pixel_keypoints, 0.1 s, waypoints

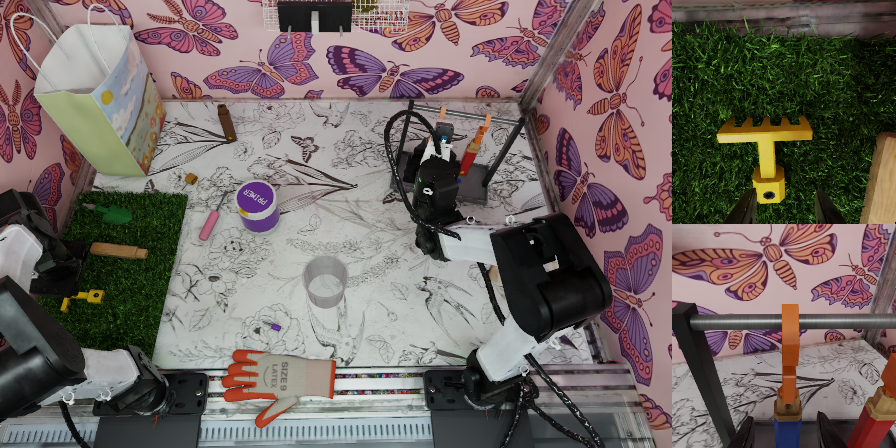R 202 -165 854, 21 -79 57, 98 19 -9, 36. L -513 112 807, -25 42 87, 3 -90 44, 36. Camera 849, 2 -48 -88

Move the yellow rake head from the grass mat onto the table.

R594446500583378500613385500 L221561504246572504236617498
